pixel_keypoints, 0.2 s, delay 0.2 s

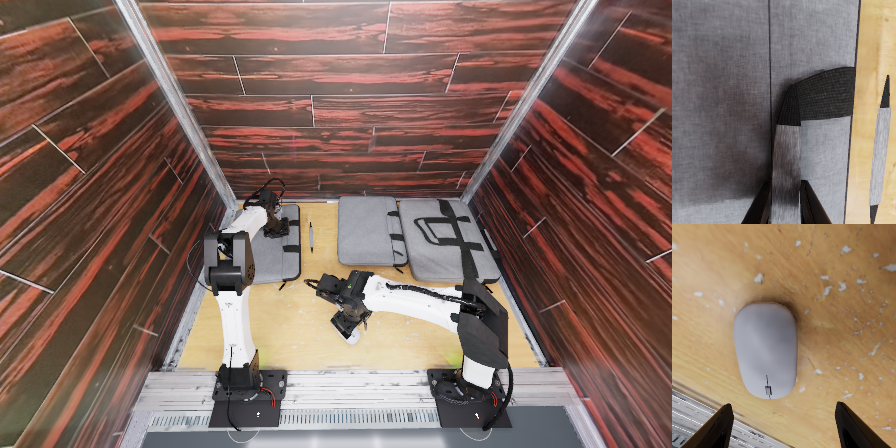R 50 303 692, 2 64 77, 72 -54 44, 75. L -220 40 941, 17 34 93, 97 -21 -10, 18. Camera 801, -1 -63 -78

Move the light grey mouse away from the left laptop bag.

R511627499497664500521628504 L436501502451515502447516500
